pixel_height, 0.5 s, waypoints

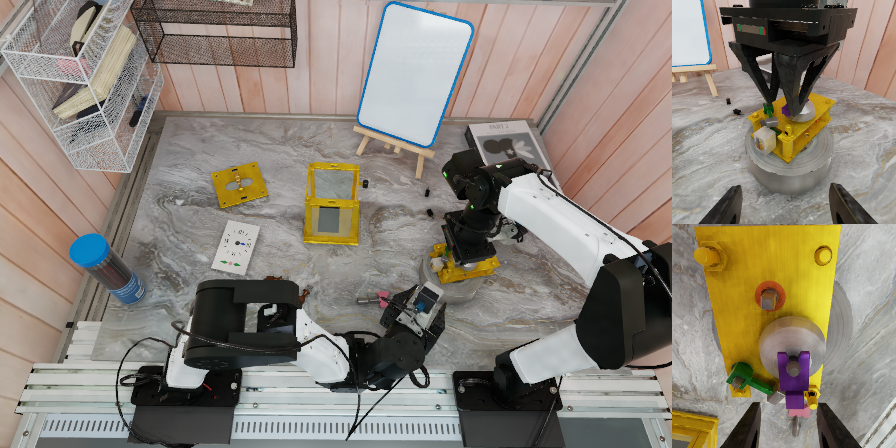R 261 714 386, 0 100 2, 21 1 -98, 34. L 194 720 294, 59 16 79, 80 0 -60, 56. Camera 839, 2 84 54, 100 -2 0

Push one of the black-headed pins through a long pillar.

R451214140516451491501 L428299119500500500501
